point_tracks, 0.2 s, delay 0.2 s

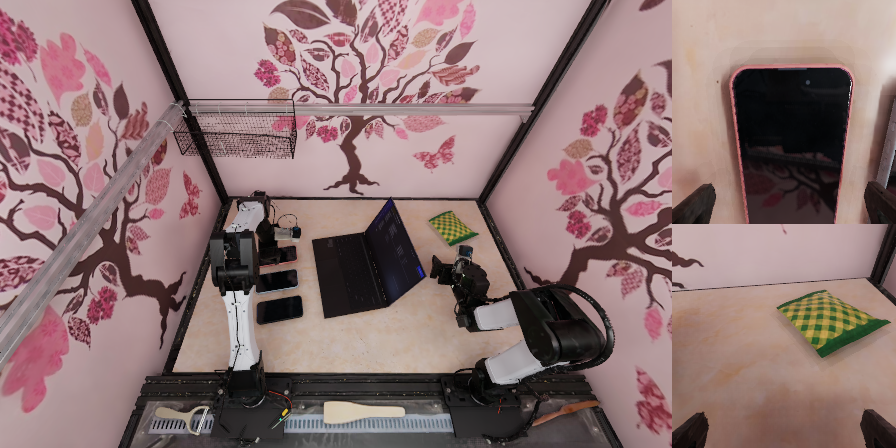R 383 122 918, 6 -53 84, 100 8 -2, 93. L -224 97 1000, 13 63 77, 16 75 -64, 92. Camera 870, 0 -64 -77
0: (460.9, 285.8, 0.816)
1: (432.5, 258.7, 0.919)
2: (465.9, 261.5, 0.917)
10: (264.4, 230.5, 0.909)
11: (275.6, 263.1, 0.964)
12: (275.0, 238.6, 1.036)

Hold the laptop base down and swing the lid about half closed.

10: (264.6, 224.2, 0.876)
11: (283.4, 255.5, 0.933)
12: (275.6, 233.8, 1.002)
